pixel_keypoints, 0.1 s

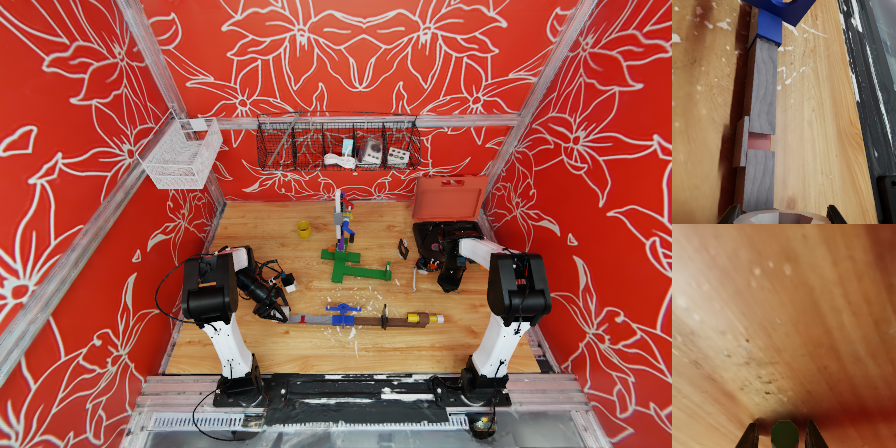R 389 219 949, 13 70 71, 50 -66 56, 25. L -159 281 851, 70 68 22, -4 34 -94, 48. Camera 881, -1 -65 -76

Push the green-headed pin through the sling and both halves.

R616562500610598504612587497 L420598500448637525451629476
